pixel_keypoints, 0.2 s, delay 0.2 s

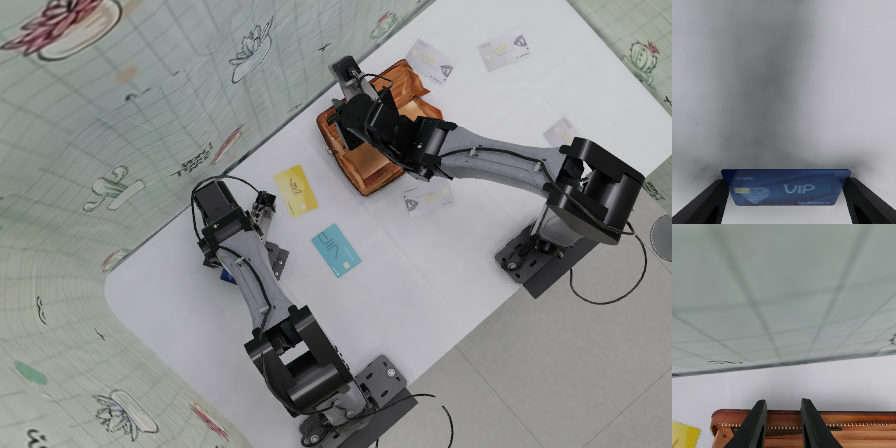R 14 -212 1201, -46 -51 73, 82 -56 13, 27. L -155 72 1265, -4 25 97, 95 30 -4, 85. Camera 1280, 0 -9 -100

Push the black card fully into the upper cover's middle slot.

R547365509501331509520311508 L408539500439573500388548500
